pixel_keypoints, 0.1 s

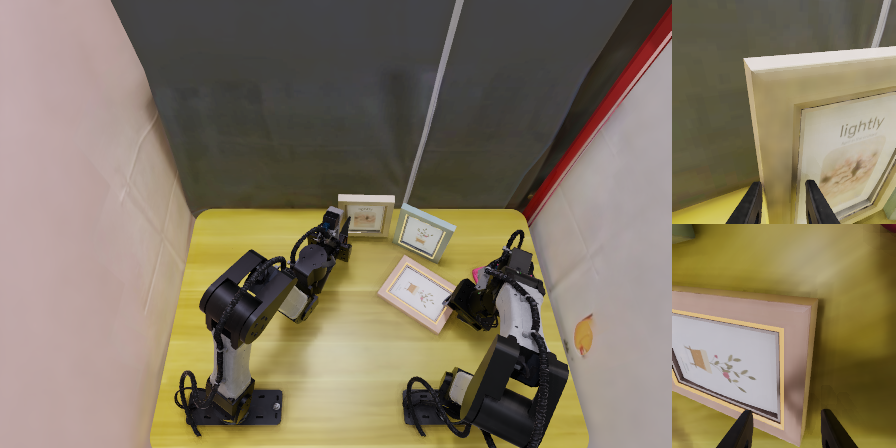R 272 195 952, -31 28 91, 75 66 5, 43. L 14 -11 991, 38 -77 52, 93 32 -20, 27. Camera 966, 0 -51 -86

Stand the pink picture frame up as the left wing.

R650617500606611500628640500 L485560510509502514501498508
